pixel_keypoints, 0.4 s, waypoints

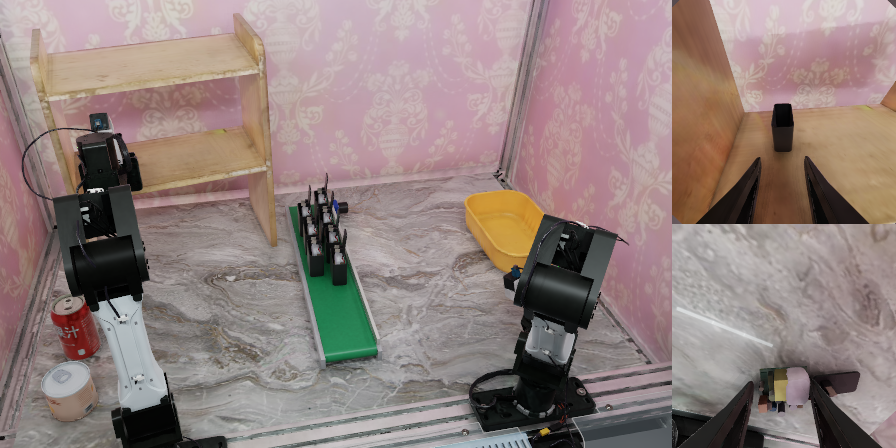R 389 216 1136, -4 73 68, 81 -38 45, 60. L -430 -119 1184, -25 -39 88, 97 -15 21, 46. Camera 852, 0 -81 -58

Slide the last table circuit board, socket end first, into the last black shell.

R726611500696685504718661496 L275430519299397518260403516
